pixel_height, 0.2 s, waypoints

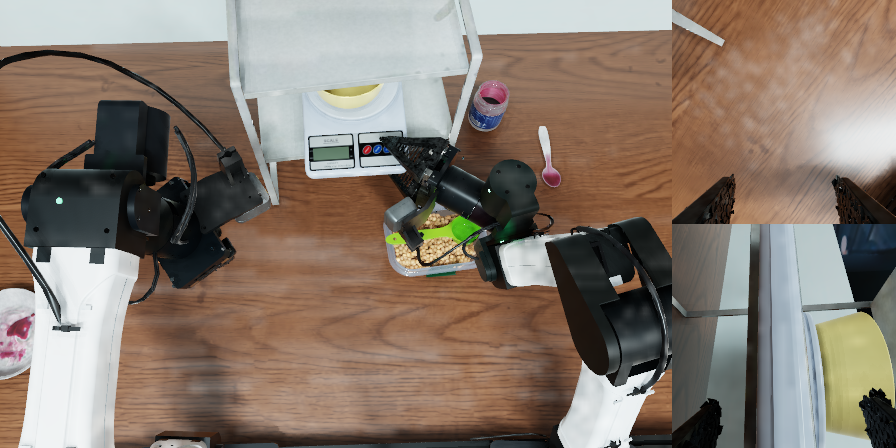R 53 737 390, -84 0 54, 0 -100 0, 59. L -161 632 222, 22 95 21, 55 6 -83, 43. Camera 911, -3 93 36, 100 3 0

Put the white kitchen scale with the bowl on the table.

R389153175500500500501 L216242279500500500501
